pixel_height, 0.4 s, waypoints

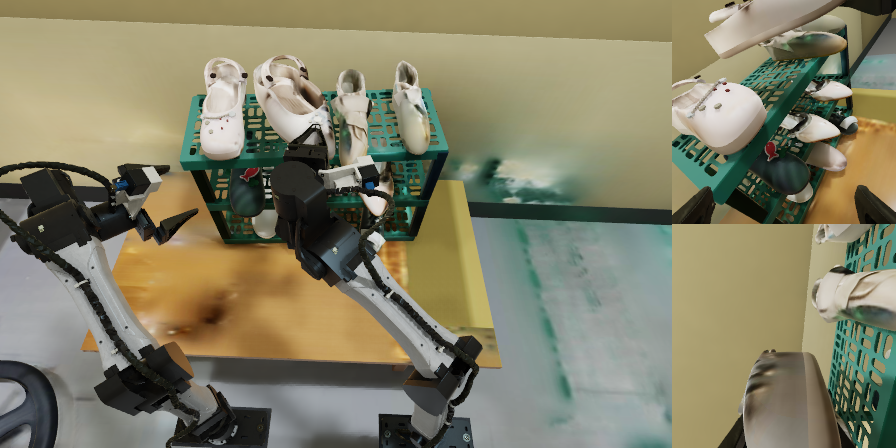R -26 474 486, 14 0 99, 6 100 -1, 45. L -276 551 432, 72 20 66, 57 37 -73, 93. Camera 998, 1 83 55, 100 -2 0

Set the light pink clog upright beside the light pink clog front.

R304147481499528501455 L177193440496498500501
